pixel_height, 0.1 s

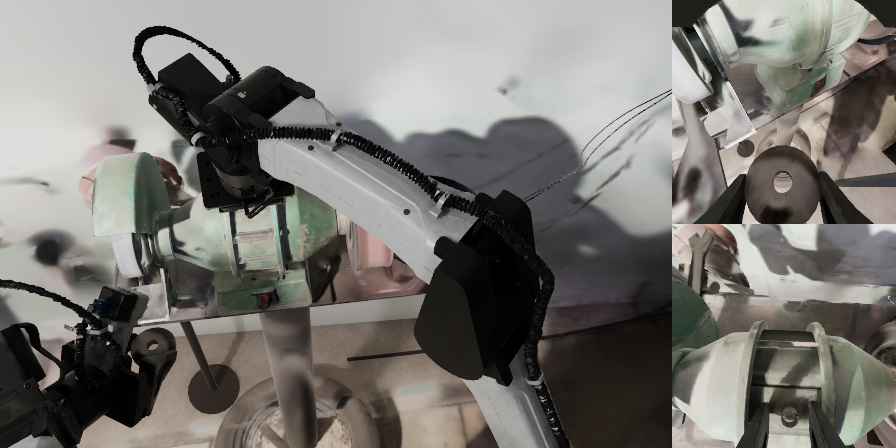R -109 554 481, -9 88 48, 98 -1 20, 28. L -227 648 307, 34 57 75, 91 -1 -40, 53. Camera 765, 0 79 61, 100 0 0

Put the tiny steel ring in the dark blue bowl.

R251192211499499499499 L149350117500500500460
